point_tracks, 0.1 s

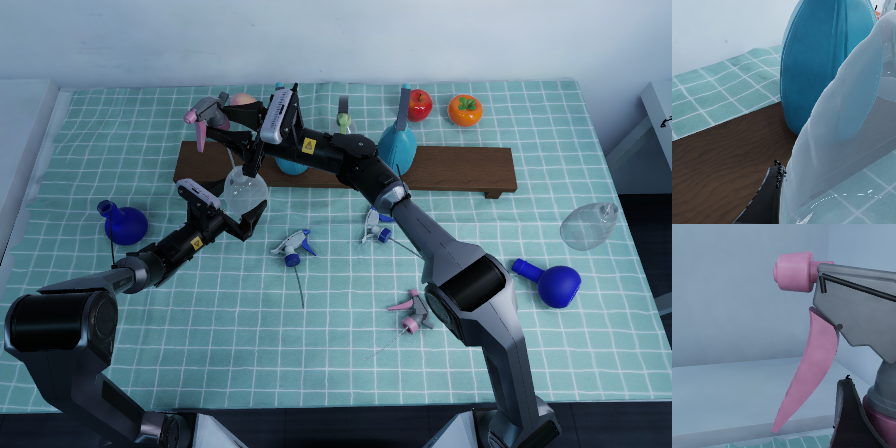R -179 -156 638, -96 -27 -3, 23 -88 43, 33. L -183 -60 837, 60 -62 52, 79 55 -27, 85. Camera 857, -2 -43 -90
0: (294.8, 143.1, 0.641)
1: (212.9, 135.4, 0.627)
2: (225.0, 108.7, 0.649)
10: (199.5, 231.4, 0.776)
11: (264.7, 208.0, 0.824)
12: (226.3, 180.5, 0.851)

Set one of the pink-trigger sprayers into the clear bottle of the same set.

0: (296.2, 142.1, 0.635)
1: (217.1, 125.9, 0.626)
2: (221.5, 115.6, 0.634)
10: (202.0, 233.3, 0.777)
11: (260.0, 204.7, 0.828)
12: (236.7, 187.6, 0.846)
